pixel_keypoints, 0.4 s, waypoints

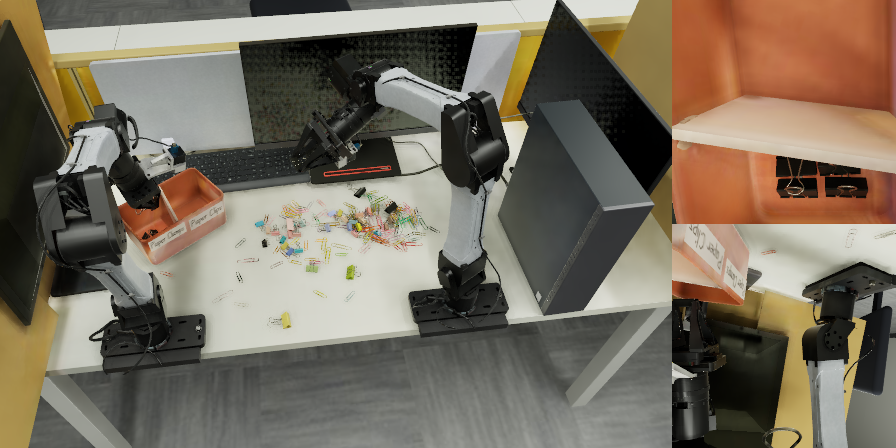R -70 -127 1077, -77 62 16, 52 75 -41, 31. L -400 -52 1154, 8 41 91, 59 71 -38, 31. Camera 977, 0 -64 -76

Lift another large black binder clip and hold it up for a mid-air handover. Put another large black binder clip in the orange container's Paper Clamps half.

R509344496457389490467411495 L300454557328494558320475552
